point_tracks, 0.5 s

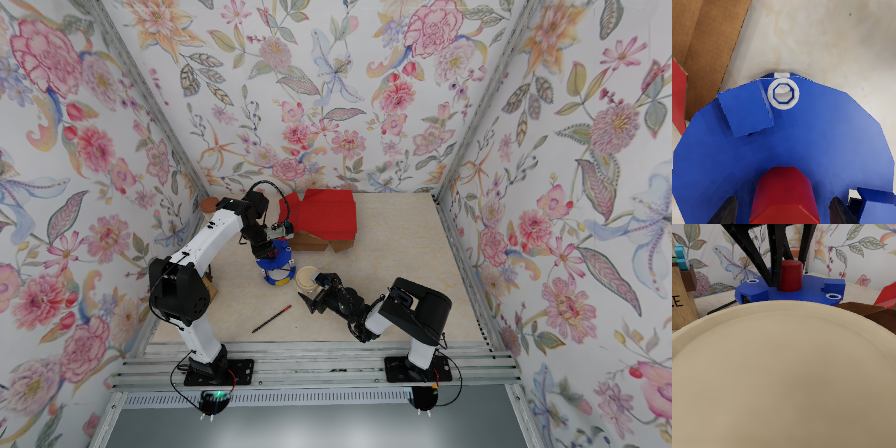R -89 206 832, -79 -37 49, 60 -62 50, 86. L -230 96 863, 20 56 80, 37 71 -59, 51. Camera 881, 0 -63 -78
0: (337.9, 303.3, 0.773)
1: (299.2, 296.8, 0.805)
2: (319.5, 273.4, 0.858)
10: (254.8, 233.2, 0.767)
11: (273.0, 259.3, 0.842)
12: (268.7, 243.6, 0.884)

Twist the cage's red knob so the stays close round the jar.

0: (337.8, 303.1, 0.771)
1: (300.1, 295.0, 0.805)
2: (318.5, 274.1, 0.853)
10: (254.8, 233.3, 0.767)
11: (271.4, 253.6, 0.857)
12: (270.2, 249.1, 0.869)
